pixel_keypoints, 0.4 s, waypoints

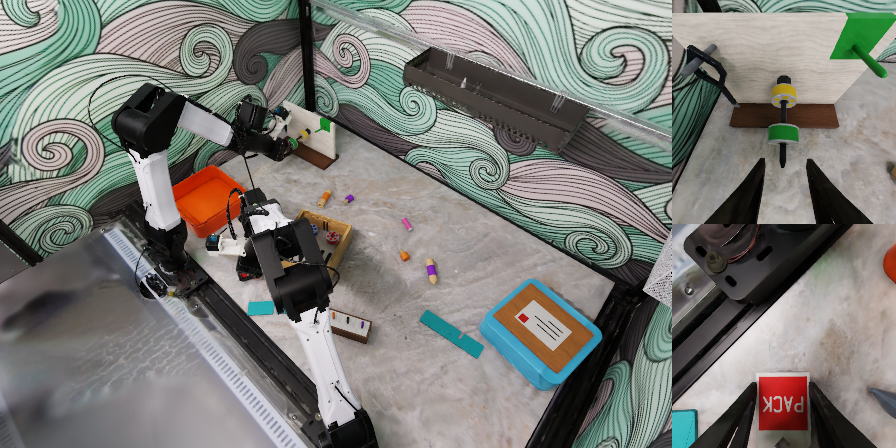R -236 115 955, -47 57 67, -2 -77 64, 55. L -160 -237 1155, 47 -6 88, 79 47 -39, 45. Camera 821, 0 -64 -77

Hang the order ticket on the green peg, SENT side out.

R424529501407583504411550498 L419381487454395486435381490
